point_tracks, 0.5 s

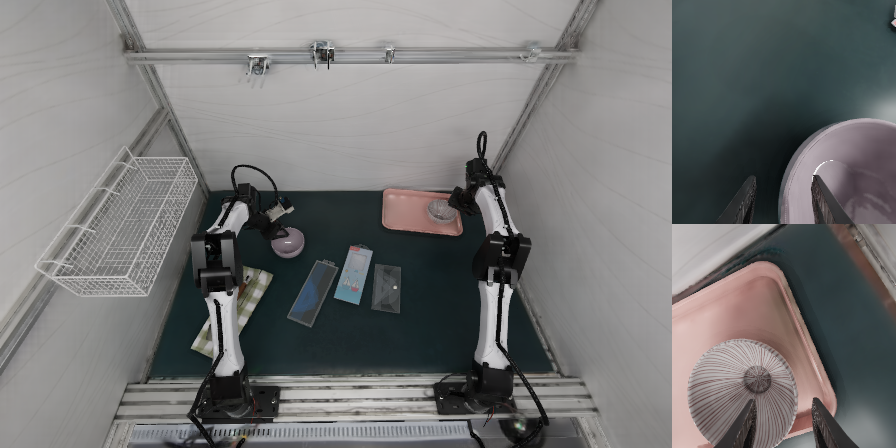R 448 -60 1069, 9 23 97, 86 48 -19, 39. L -190 25 1051, 56 30 78, 51 61 -60, 39. Camera 886, 0 -63 -77
0: (469.7, 197.3, 0.952)
1: (450.6, 203.9, 1.074)
2: (465.7, 211.4, 1.063)
10: (257.8, 220.7, 0.958)
11: (286.6, 236.0, 1.033)
12: (280.0, 225.8, 1.069)

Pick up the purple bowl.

0: (470.4, 196.8, 0.949)
1: (451.0, 203.0, 1.071)
2: (466.2, 210.6, 1.060)
10: (257.7, 220.1, 0.957)
11: (286.6, 235.5, 1.033)
12: (279.9, 225.1, 1.068)
